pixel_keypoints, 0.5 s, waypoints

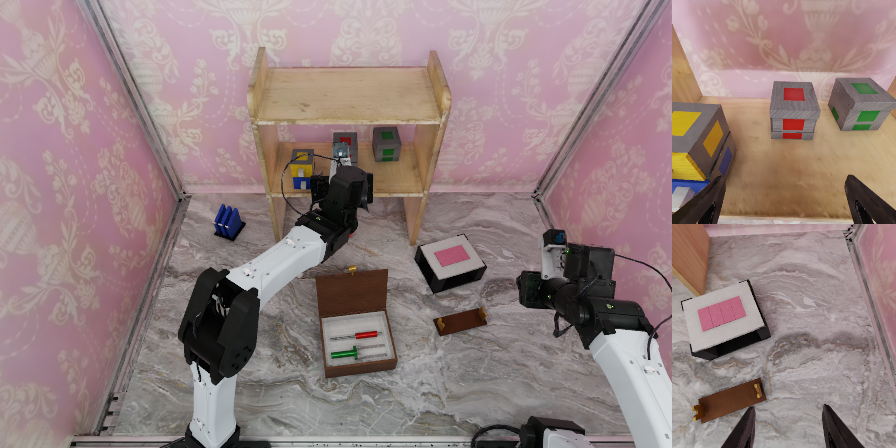R 408 121 789, 5 -6 100, 100 5 -5, 49. L 13 -112 875, 0 -59 81, 100 -3 -2, 88. Camera 883, -1 -64 -77

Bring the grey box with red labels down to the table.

R726606503674582500711582504 L510460542533421539485421538
